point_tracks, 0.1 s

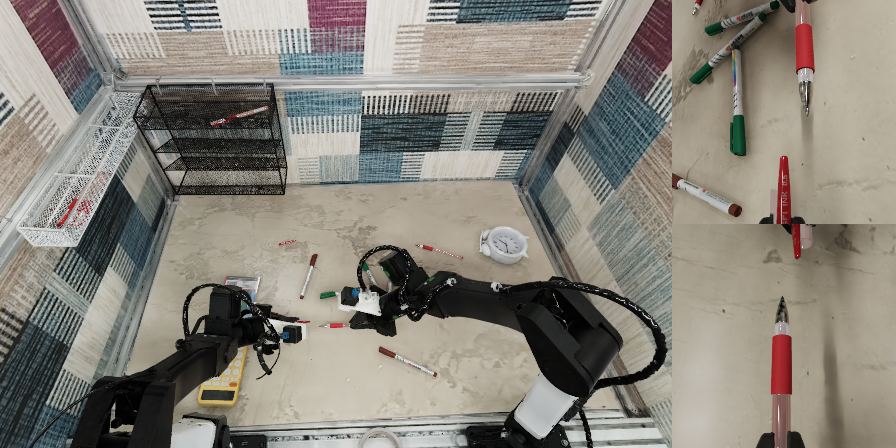R 46 229 856, -71 48 51, -3 -74 67, 8. L -101 228 860, 73 1 68, 4 100 -6, 9. Camera 880, -1 -63 -78
0: (397.1, 303.8, 0.795)
1: (356.3, 328.7, 0.847)
2: (355.5, 317.7, 0.865)
10: (246.4, 331.7, 0.779)
11: (292.8, 328.4, 0.860)
12: (292.5, 315.8, 0.861)

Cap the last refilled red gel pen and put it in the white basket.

0: (395.0, 299.0, 0.793)
1: (353.1, 320.8, 0.849)
2: (352.7, 312.8, 0.862)
10: (246.0, 329.3, 0.773)
11: (292.8, 322.0, 0.855)
12: (292.6, 313.4, 0.855)
